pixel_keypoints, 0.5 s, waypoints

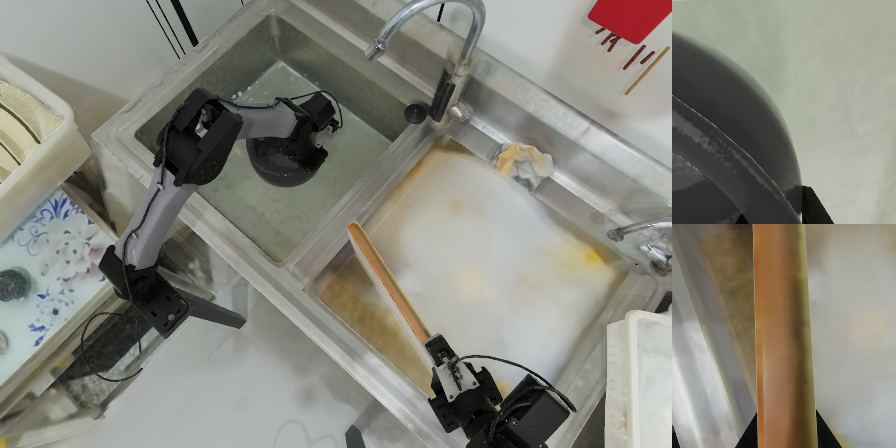R 187 251 679, -15 -23 96, 87 -50 2, 25. L -67 -157 1052, 12 27 95, 76 59 -27, 23. Camera 901, 0 -32 -95

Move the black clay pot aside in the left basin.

R652768475614697480624689477 L464394519475430517469424512
